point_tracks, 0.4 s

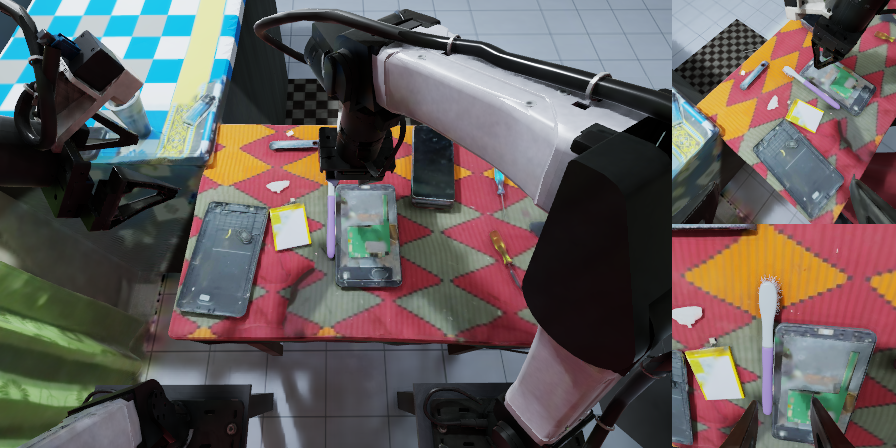R 18 -70 545, -10 34 93, 99 -2 11, 35. L -211 -66 382, 54 -6 84, 63 69 -36, 90. Camera 552, 0 -42 -91
0: (360.3, 134.4, 0.432)
1: (330.4, 179.2, 0.541)
2: (364.9, 179.1, 0.548)
10: (-3.8, 150.9, 0.282)
11: (167.3, 197.5, 0.363)
12: (124.2, 134.0, 0.402)

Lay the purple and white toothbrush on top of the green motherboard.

0: (341.7, 135.9, 0.451)
1: (319.5, 179.3, 0.561)
2: (352.9, 179.2, 0.565)
10: (-34.5, 145.3, 0.269)
11: (151.3, 189.5, 0.351)
12: (104.5, 124.6, 0.389)
